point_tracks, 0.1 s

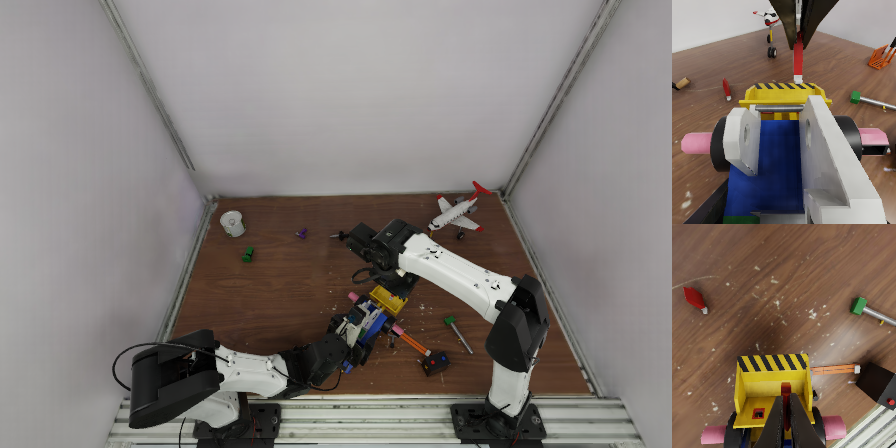R 157 158 796, 28 44 85, 73 48 -48, 7. L 72 259 794, 64 -31 70, 74 50 -45, 72. Camera 879, -4 -64 -77
0: (391.6, 271.2, 0.693)
1: (393.1, 282.5, 0.803)
2: (401.9, 288.7, 0.789)
10: (334.0, 353.7, 0.710)
11: (378.7, 337.4, 0.773)
12: (350.5, 314.1, 0.815)

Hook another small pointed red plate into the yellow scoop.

0: (387.0, 267.7, 0.703)
1: (387.8, 280.3, 0.812)
2: (394.2, 284.8, 0.803)
10: (334.0, 353.7, 0.710)
11: (377.0, 336.1, 0.776)
12: (352.0, 315.3, 0.813)
